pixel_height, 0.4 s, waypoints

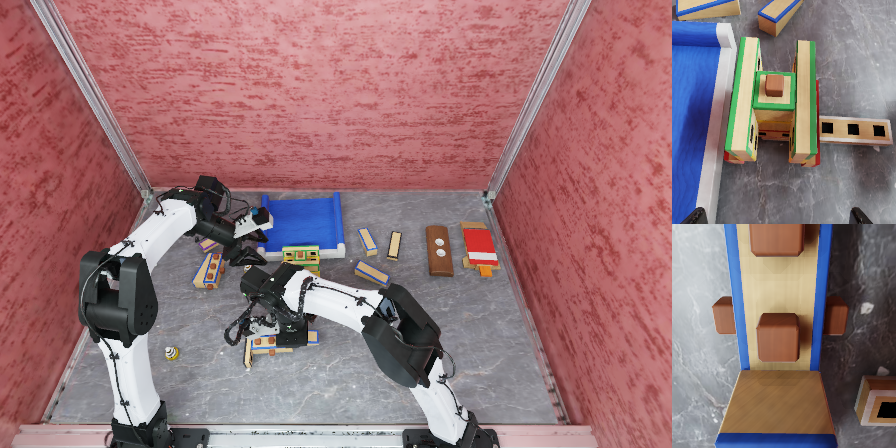R -92 835 342, 2 100 0, -6 0 100, 31. L -180 746 529, 73 69 1, 8 -7 -99, 69. Camera 893, 0 77 64, 100 0 0

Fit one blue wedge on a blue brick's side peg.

R302319128515508516469 L264250189475485494499
